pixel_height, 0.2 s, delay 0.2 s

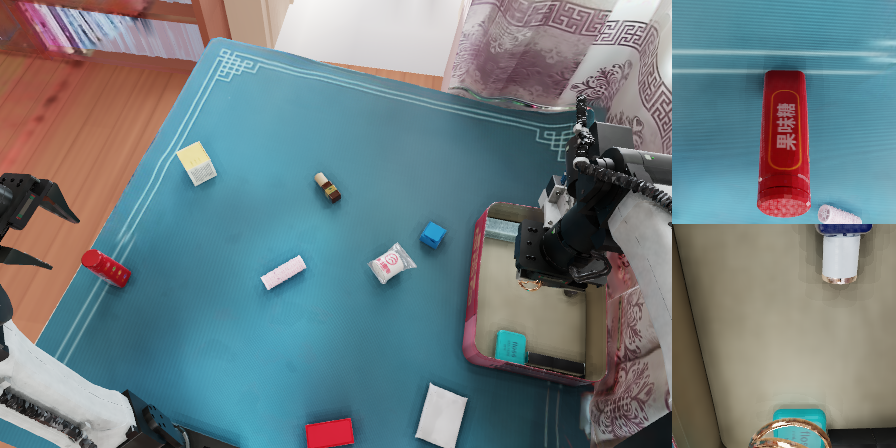R 274 593 195, -1 100 -3, 97 0 -24, 31. L -384 567 237, 36 93 -10, 28 -1 96, 67. Camera 699, 0 91 42, 100 0 0

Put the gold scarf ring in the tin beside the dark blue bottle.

R547267109504497499483 L056241132500500500501
